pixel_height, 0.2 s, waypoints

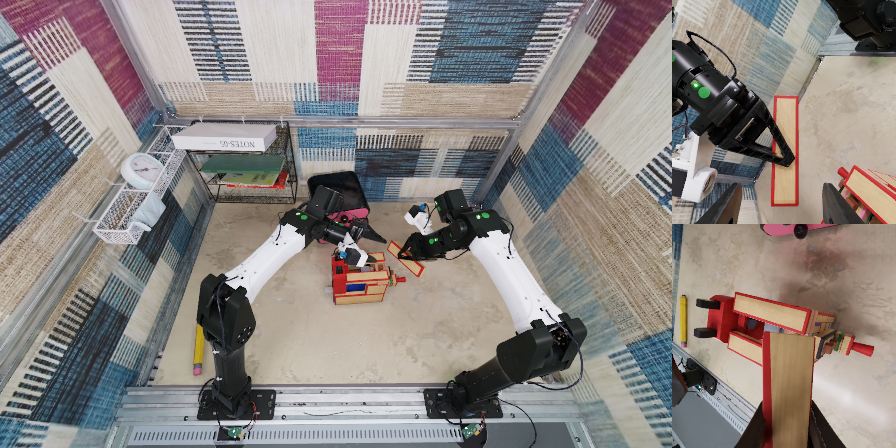R 195 665 425, -56 81 18, 82 50 29, 26. L 111 621 413, 93 31 -22, -38 80 -47, 53. Camera 911, 1 78 63, 100 -1 0

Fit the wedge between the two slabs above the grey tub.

R405262263491497504474 L377253278496501501501
